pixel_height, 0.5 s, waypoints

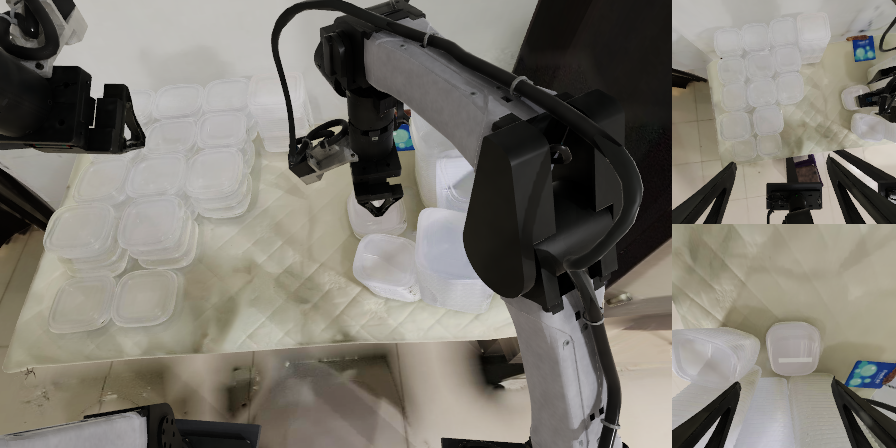R 33 480 388, 3 100 3, -13 -3 99, 92. L -266 281 301, 2 88 47, 100 1 -6, 92. Camera 597, -4 83 55, 100 5 0

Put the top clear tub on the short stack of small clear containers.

R373188109498499498500
